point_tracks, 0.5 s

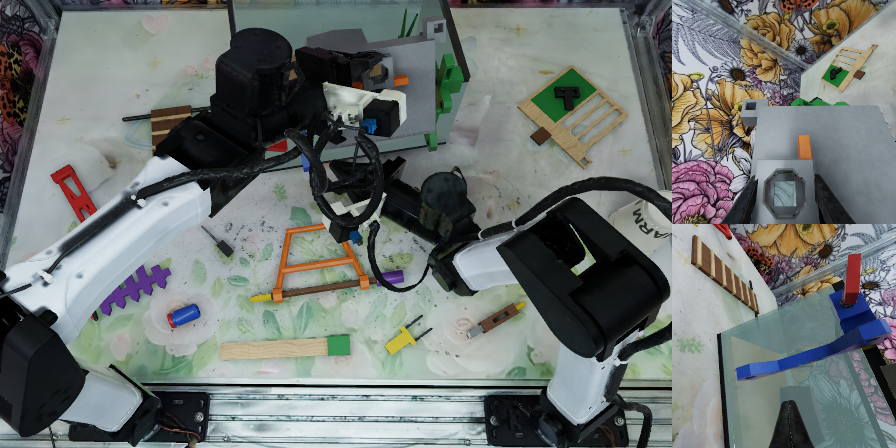R 4 -86 806, -82 -51 28, 17 -67 -73, 0. L 47 -183 653, 79 -43 44, 11 80 59, 38. Camera 844, -2 -34 -94
0: (406.6, 206.6, 0.773)
1: (337.6, 172.0, 0.813)
2: (339.8, 162.1, 0.799)
10: (293.5, 107.4, 0.600)
11: (375.6, 97.0, 0.670)
12: (372.4, 51.1, 0.636)

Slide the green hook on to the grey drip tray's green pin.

0: (406.6, 206.6, 0.773)
1: (337.5, 172.0, 0.813)
2: (339.9, 161.9, 0.798)
10: (293.3, 101.2, 0.619)
11: (371.9, 78.1, 0.679)
12: (371.0, 62.7, 0.667)
